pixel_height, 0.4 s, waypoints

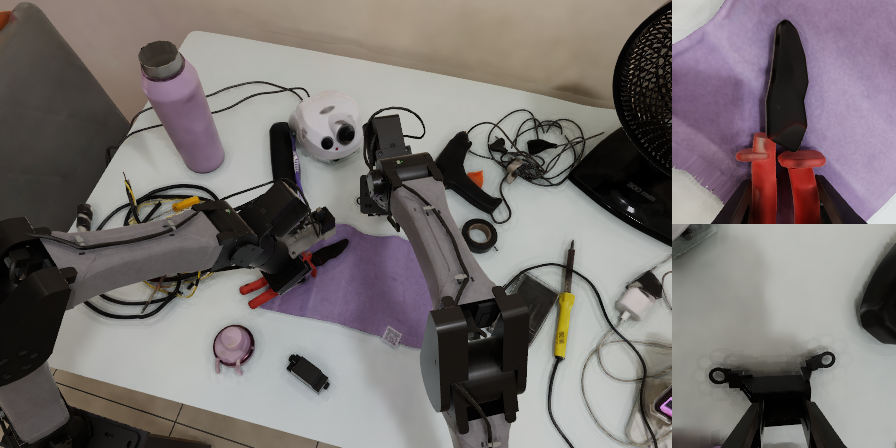R 100 721 428, 9 91 41, 100 -8 -4, 33. L -71 750 304, 32 93 15, 57 -6 -82, 46. Camera 772, 0 89 46, 100 0 0

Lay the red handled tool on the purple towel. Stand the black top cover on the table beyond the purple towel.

R386195048504499503467 L301264024505500497455
